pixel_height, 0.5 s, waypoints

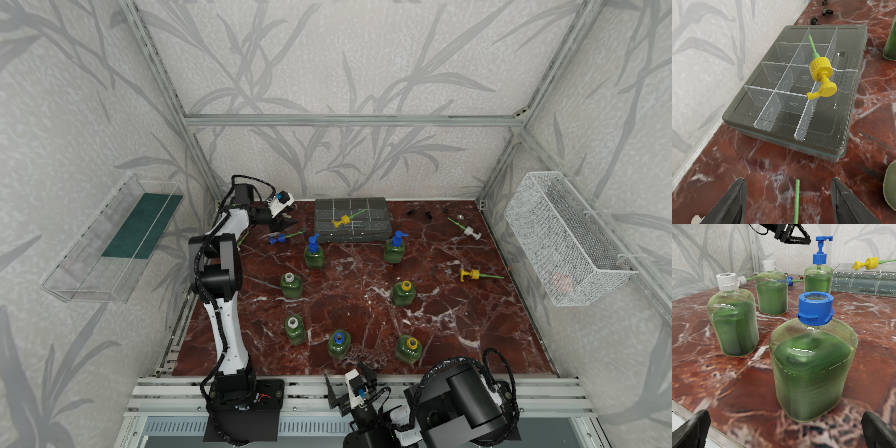R 11 832 169, -45 11 89, 89 3 45, 92. L -162 741 650, 78 46 42, 39 15 -91, 51. Camera 886, -1 77 64, 100 1 0

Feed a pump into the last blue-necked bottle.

R348368054504505498500 L278224121501504502499
